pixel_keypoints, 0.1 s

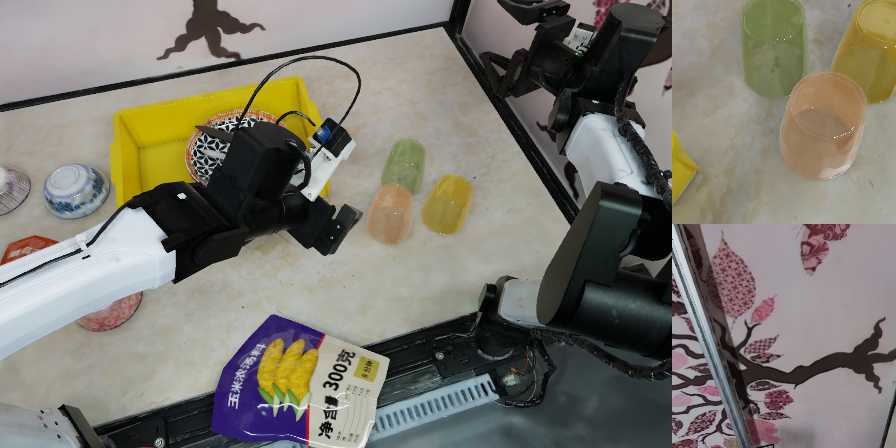R 239 -284 648, -53 -68 50, -5 62 78, 79. L -9 -39 619, 54 -17 82, 71 62 -34, 91. Camera 711, 0 -50 -87

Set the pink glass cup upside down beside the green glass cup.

R725274500674160497650261503 L401492471493503478432434479
